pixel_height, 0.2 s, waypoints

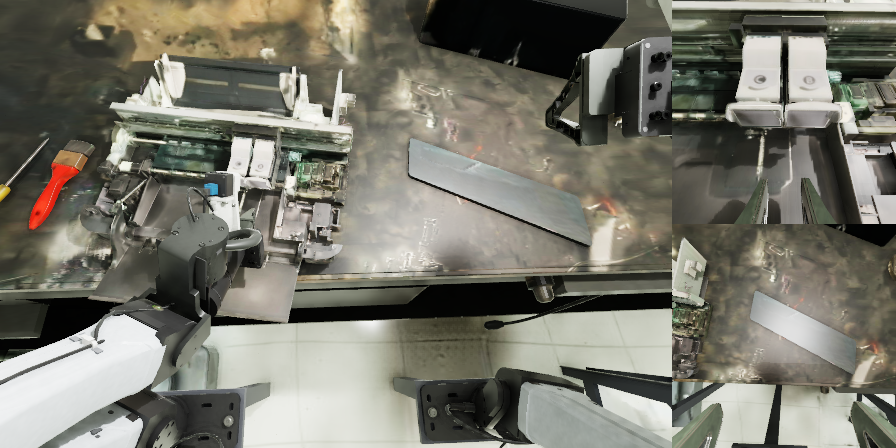R 255 253 218, -3 88 47, 100 0 7, 92. L -145 509 227, 10 53 84, 99 -2 -10, 25. Camera 568, 1 92 38, 100 -1 0

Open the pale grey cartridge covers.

L246210057505501502499
